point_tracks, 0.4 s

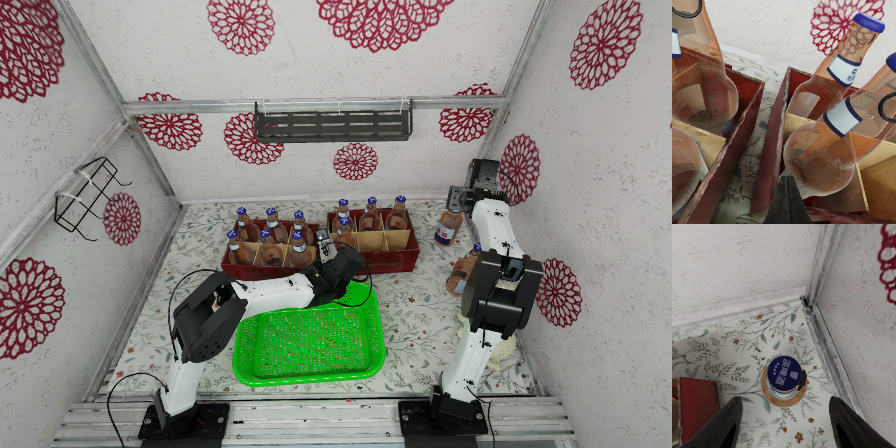R 386 -73 910, 19 -10 98, 97 18 -17, 63. L -9 81 898, -3 -41 91, 95 -29 -11, 0. Camera 865, -1 -67 -74
0: (473.0, 200.7, 0.792)
1: (448.8, 197.7, 0.917)
2: (477.4, 202.1, 0.902)
10: (334.0, 273.6, 0.789)
11: (336.3, 250.0, 0.897)
12: (329.9, 251.9, 0.900)

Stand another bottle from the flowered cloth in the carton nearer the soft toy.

0: (467.2, 206.6, 0.845)
1: (444.8, 203.1, 0.970)
2: (471.8, 207.5, 0.956)
10: (333.7, 276.5, 0.798)
11: (336.0, 254.7, 0.909)
12: (329.7, 256.4, 0.911)
